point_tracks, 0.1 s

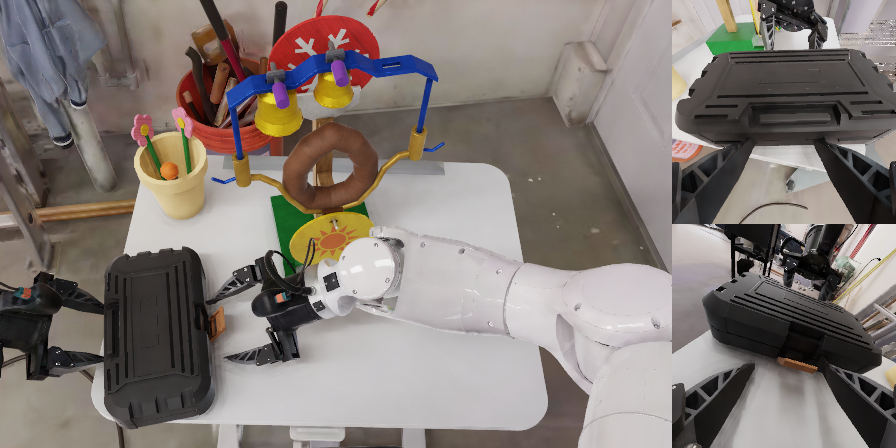R -165 151 904, -85 37 37, -30 -93 23, 78. L -332 161 890, 68 29 68, 18 82 -54, 72. Camera 868, 3 -56 -83
0: (290.5, 302.1, 0.859)
1: (230.4, 362.1, 0.892)
2: (213.2, 296.3, 0.915)
10: (15.5, 321.5, 0.809)
11: (101.1, 368.4, 0.865)
12: (102.5, 308.5, 0.915)

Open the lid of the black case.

0: (286.1, 296.5, 0.842)
1: (224.6, 357.9, 0.874)
2: (207.1, 291.0, 0.897)
10: (16.2, 322.3, 0.809)
11: (101.7, 369.7, 0.864)
12: (103.3, 309.1, 0.915)
